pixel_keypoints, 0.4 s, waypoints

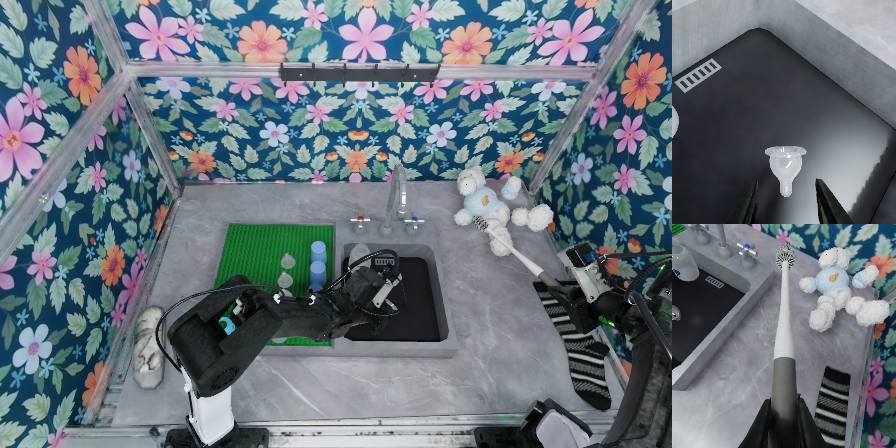R 428 124 704, -24 -17 96, 88 -46 14, 19. L 111 197 875, 56 11 82, 68 51 -53, 40. Camera 856, 1 -63 -77

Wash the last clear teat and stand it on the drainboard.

R783633500718601502725593498 L524632527559639521538613525
